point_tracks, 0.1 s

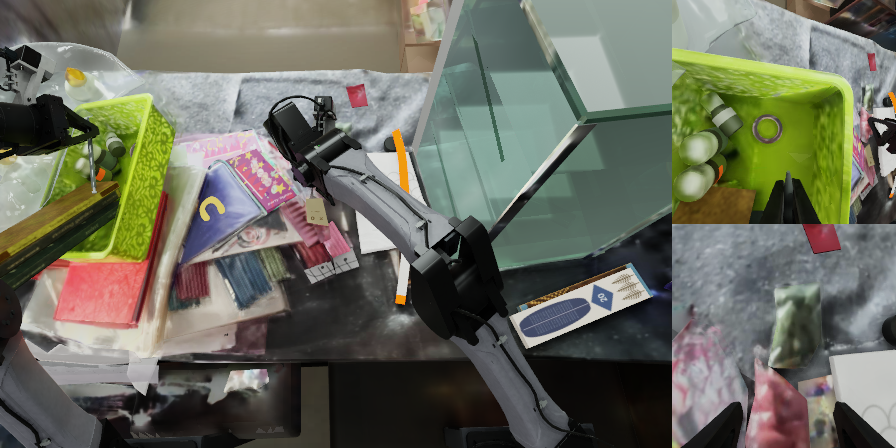R -14 -124 837, 12 -22 97, 99 4 -12, 65. L -398 -149 692, 43 -11 90, 88 -17 -44, 7. Camera 773, 0 -40 -92
0: (319.0, 165.4, 0.721)
1: (307.3, 159.8, 0.842)
2: (350.6, 160.6, 0.832)
10: (5.2, 123.9, 0.584)
11: (93.9, 128.9, 0.686)
12: (83.5, 133.3, 0.698)

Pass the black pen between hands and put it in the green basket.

0: (322.0, 166.8, 0.734)
1: (307.3, 161.0, 0.854)
2: (350.7, 160.5, 0.847)
10: (20.3, 127.8, 0.603)
11: (104.0, 138.9, 0.706)
12: (96.2, 142.1, 0.715)
